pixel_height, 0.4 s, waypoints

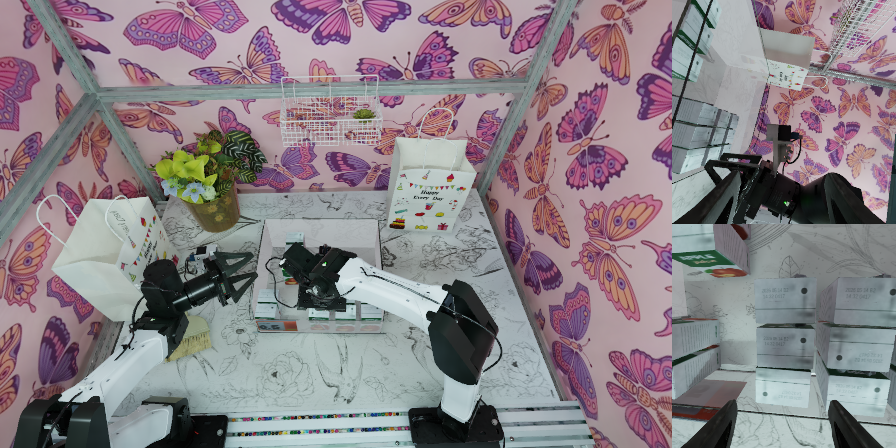R -42 788 389, -10 96 27, 99 11 0, 63. L -201 684 424, 81 11 57, 0 -98 19, 62. Camera 919, -1 78 62, 100 1 0

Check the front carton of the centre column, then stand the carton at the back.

R322303124500501497499 L251270235501504498501
